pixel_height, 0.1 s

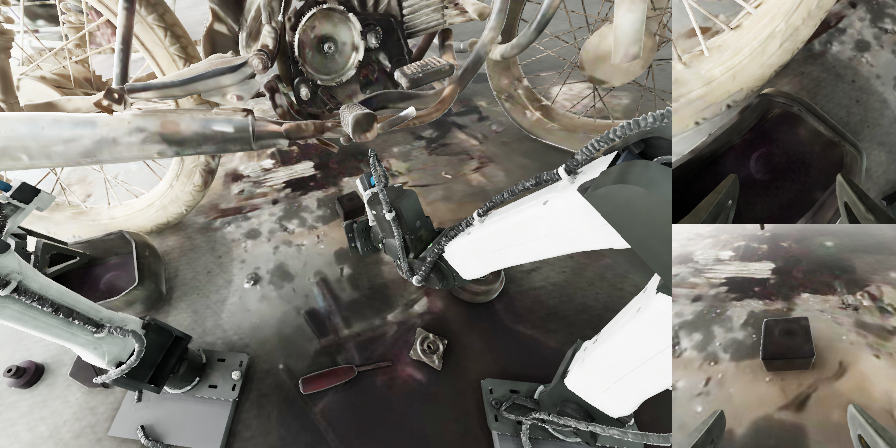R 35 483 382, -33 54 78, 92 1 39, 83. L -495 412 278, 36 78 52, 89 -12 -45, 69. Camera 550, -4 79 61, 100 5 0

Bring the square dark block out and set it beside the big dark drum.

R358215044498496498502 L069251139500500500501
